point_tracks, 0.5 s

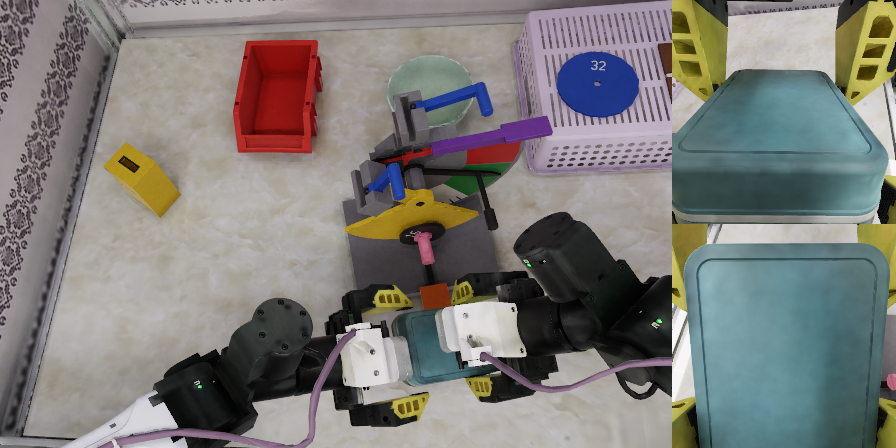R 148 129 688, -56 28 78, -15 -96 24, 77. L 83 143 694, 93 -5 36, 15 95 -25, 93. Camera 853, -13 -40 -91
0: (559.5, 323.0, 0.594)
1: (477.9, 384.6, 0.676)
2: (460.4, 296.5, 0.699)
10: (308.8, 365.7, 0.651)
11: (419.7, 403.0, 0.679)
12: (401.1, 301.4, 0.708)

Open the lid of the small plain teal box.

0: (559.5, 322.9, 0.594)
1: (476.8, 379.3, 0.677)
2: (461.3, 301.2, 0.698)
10: (308.8, 365.4, 0.651)
11: (417.6, 390.8, 0.683)
12: (403.0, 311.8, 0.705)
